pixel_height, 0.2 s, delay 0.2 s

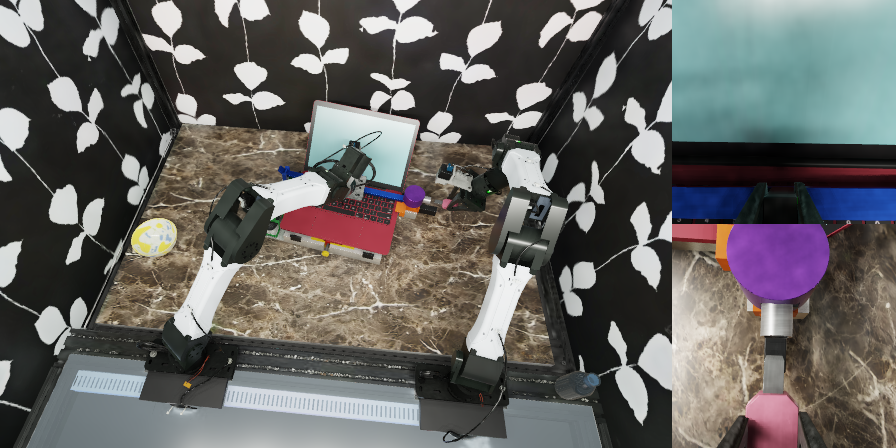R 330 828 601, -48 87 14, 27 0 96, 29. L 52 836 677, 18 71 68, 97 0 -26, 16. Camera 909, 1 84 54, 100 -2 0

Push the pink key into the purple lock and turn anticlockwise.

R448202081499498498471 L350185061499500499484
